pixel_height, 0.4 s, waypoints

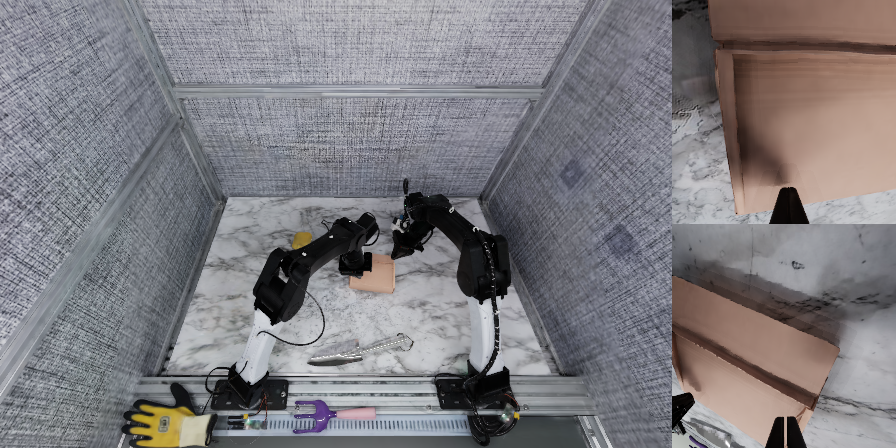R 199 810 523, -43 89 -13, 90 44 6, 2. L 76 821 456, 21 98 -1, 97 -21 -11, 0. Camera 881, 0 77 64, 100 0 0

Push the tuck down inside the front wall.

R397258073507516467516 L359265054492506467500
